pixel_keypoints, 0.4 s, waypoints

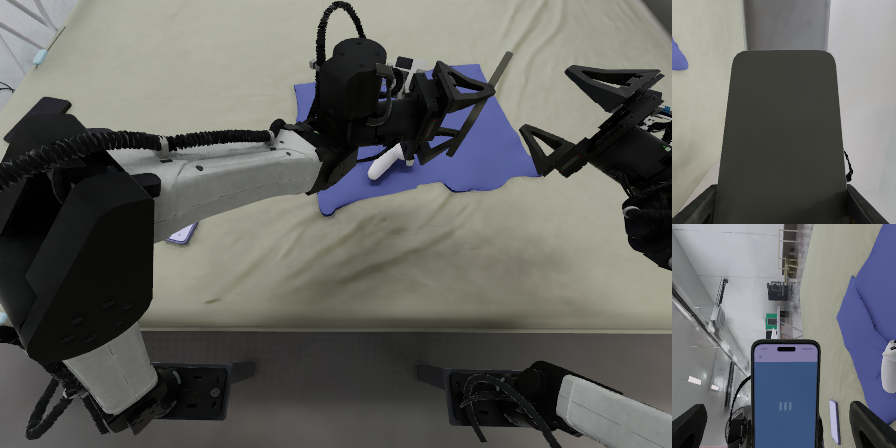R 299 -166 373, -59 -72 36, 4 42 91, 93. L 189 -154 379, 99 -12 8, 3 -40 -91, 77. Camera 531, 0 -42 -91

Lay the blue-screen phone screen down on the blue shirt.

R839345383744232516726343479 L518337638583321808560344681
